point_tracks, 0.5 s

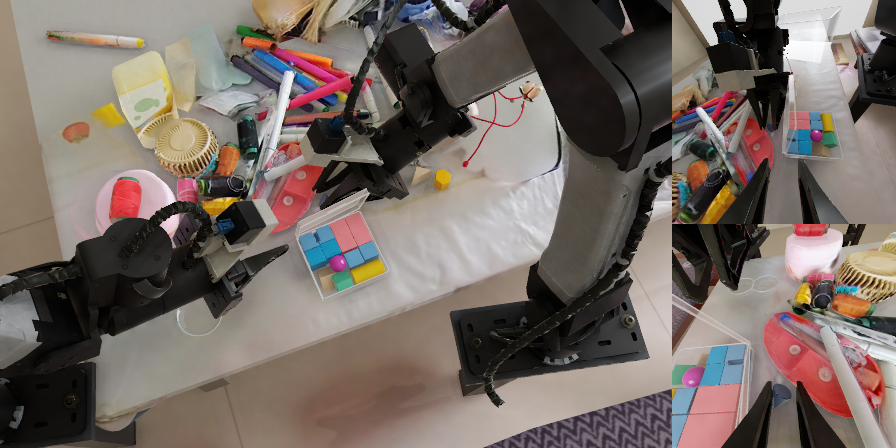R -12 -36 753, -75 53 39, -35 -82 45, 26. L -72 17 667, 75 -32 58, 50 84 -19, 30. Camera 700, 0 -38 -93
0: (402.9, 139.2, 0.706)
1: (332.5, 210.3, 0.742)
2: (320.0, 180.9, 0.763)
10: (171.8, 279.4, 0.597)
11: (281.6, 258.6, 0.662)
12: (259.6, 220.0, 0.671)

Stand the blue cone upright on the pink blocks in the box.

0: (403.7, 140.6, 0.707)
1: (332.8, 209.8, 0.745)
2: (321.6, 183.2, 0.763)
10: (172.0, 279.4, 0.597)
11: (281.7, 258.5, 0.662)
12: (259.9, 220.0, 0.671)
